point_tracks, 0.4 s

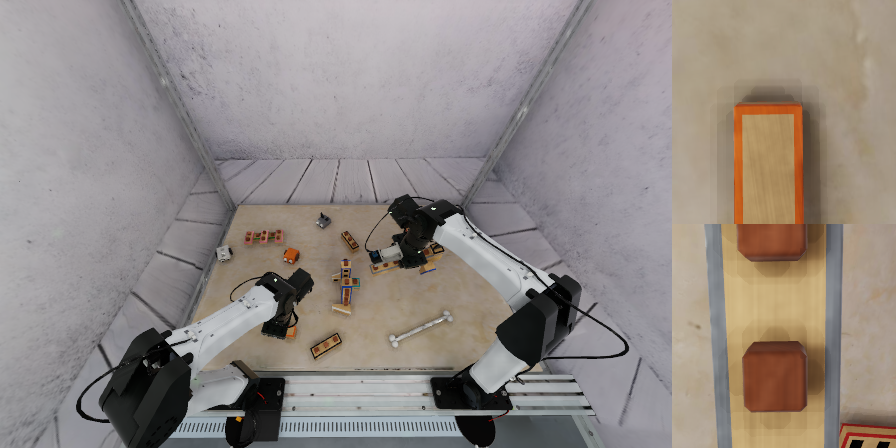R 201 116 682, -4 54 84, -23 -82 52, 31. L -181 304 677, -26 58 77, 15 -77 63, 56. Camera 784, 0 -65 -76
0: (413.6, 243.1, 0.581)
1: (403.9, 268.9, 0.669)
2: (397.7, 253.8, 0.696)
10: (279.9, 312.1, 0.584)
11: (281.2, 310.1, 0.701)
12: (273.4, 336.0, 0.653)

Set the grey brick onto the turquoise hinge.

0: (400.5, 235.8, 0.551)
1: (383.8, 260.6, 0.640)
2: (382.5, 254.5, 0.652)
10: (280.1, 314.1, 0.584)
11: (281.2, 313.0, 0.700)
12: (273.5, 339.4, 0.650)
